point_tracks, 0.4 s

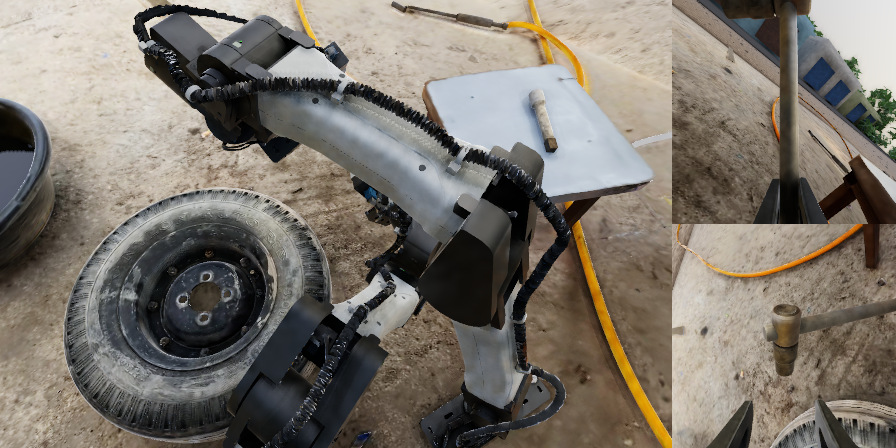R -69 -155 557, 16 -26 95, 62 78 11, 44. L 72 -101 646, -36 -82 44, 72 -54 -43, 13. Camera 668, -1 -53 -85
0: (257.9, 114.8, 0.443)
1: (272.9, 96.9, 0.553)
2: (301.5, 133.2, 0.560)
10: (411.8, 222.8, 0.594)
11: (387.4, 156.9, 0.639)
12: (371.9, 169.1, 0.654)

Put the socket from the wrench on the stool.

0: (279.7, 113.7, 0.493)
1: (287.1, 95.4, 0.603)
2: (313.1, 129.4, 0.612)
10: (411.8, 222.8, 0.594)
11: (384.3, 159.4, 0.642)
12: (374.9, 166.7, 0.651)
